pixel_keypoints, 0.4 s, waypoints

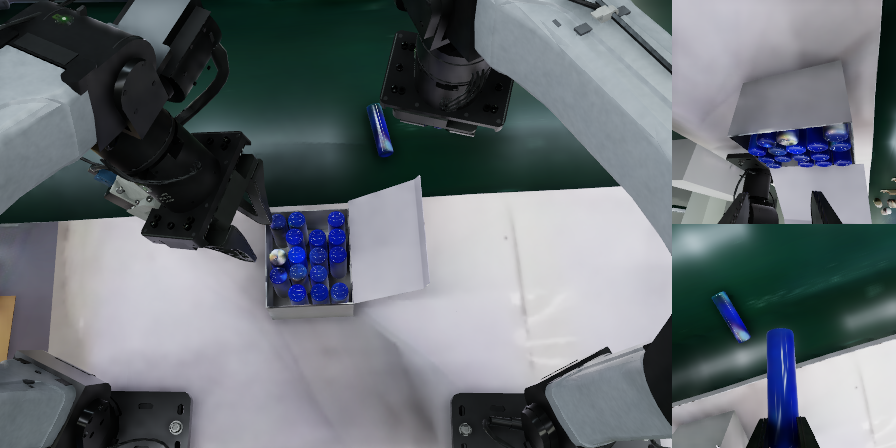R 98 -104 615, 8 16 98, 97 22 -11, 17. L -76 10 597, 46 49 74, 31 -87 38, 38. Camera 685, -2 -33 -94

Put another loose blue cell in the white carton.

R520254437502385430527399430 L301252532357335559336415556
